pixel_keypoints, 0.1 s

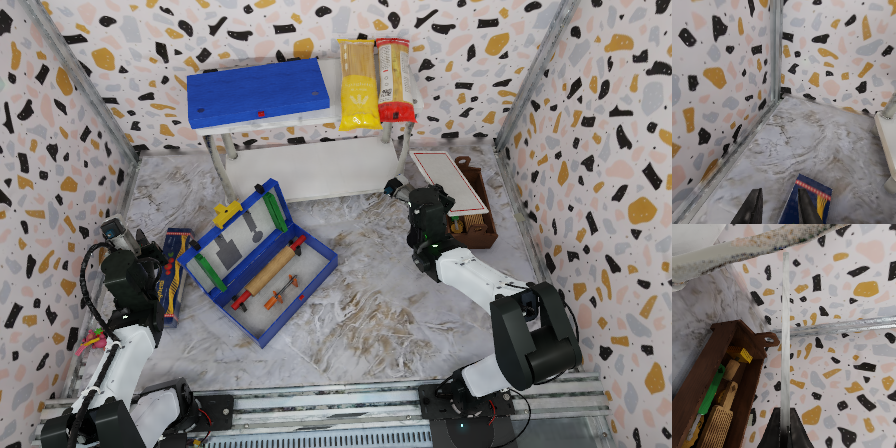R 239 -82 939, 36 -62 70, 33 -62 -71, 5. L -440 27 871, -40 -64 65, 90 -40 17, 24. Camera 949, 0 -53 -85

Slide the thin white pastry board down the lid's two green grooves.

R599498472599458481604450488 L302579458313509464292526472
